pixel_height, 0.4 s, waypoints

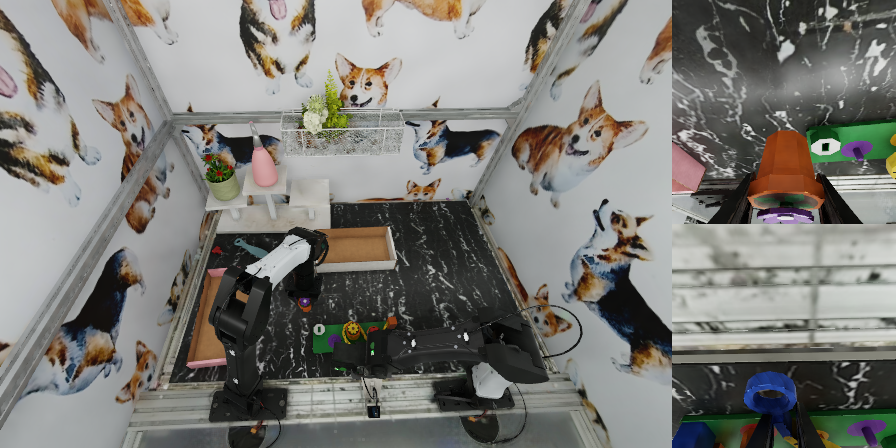R 88 859 201, -1 99 17, -100 0 -3, 15. L -95 804 367, -3 96 -27, 99 0 -11, 42. Camera 895, 0 76 65, 100 0 0

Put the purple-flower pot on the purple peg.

R367366037500500500499 L330327107499509499458
